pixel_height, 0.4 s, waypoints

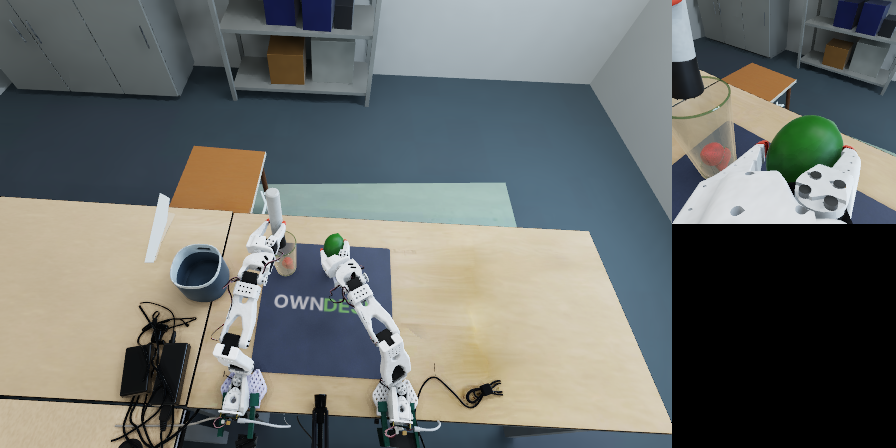R 1 816 460, -42 41 81, 88 -6 48, 58. L -134 726 479, 20 5 98, -98 1 20, 30. Camera 971, 2 83 55, 100 -3 0

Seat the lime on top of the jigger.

R329249155500500500459 L275224252500500501470
